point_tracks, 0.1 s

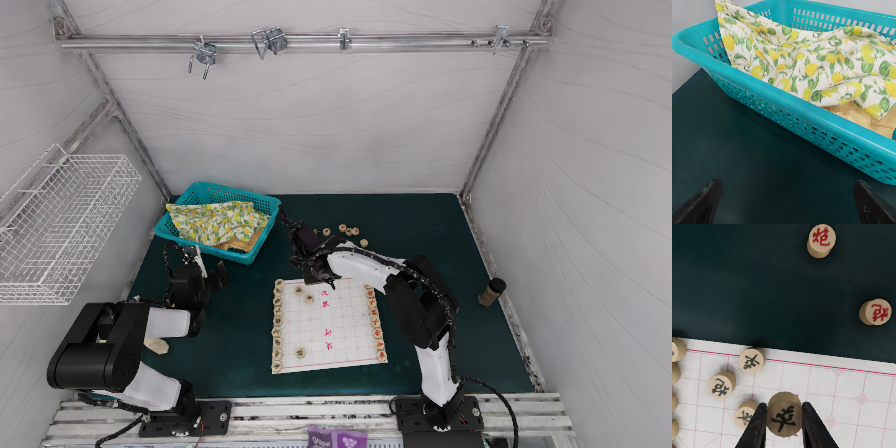R -48 151 917, -11 32 94, 98 -14 16, 24. L -391 130 926, -23 -40 89, 97 -20 16, 93. Camera 872, 0 -64 -77
0: (322.4, 267.4, 0.804)
1: (312.3, 276.3, 0.914)
2: (327.1, 273.8, 0.921)
10: (198.3, 291.6, 0.820)
11: (224.3, 263.5, 0.935)
12: (185.0, 272.0, 0.917)

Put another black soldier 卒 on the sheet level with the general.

0: (318.4, 278.1, 0.773)
1: (308.4, 283.6, 0.884)
2: (322.2, 281.7, 0.891)
10: (198.3, 291.5, 0.820)
11: (224.3, 263.5, 0.935)
12: (185.0, 271.9, 0.917)
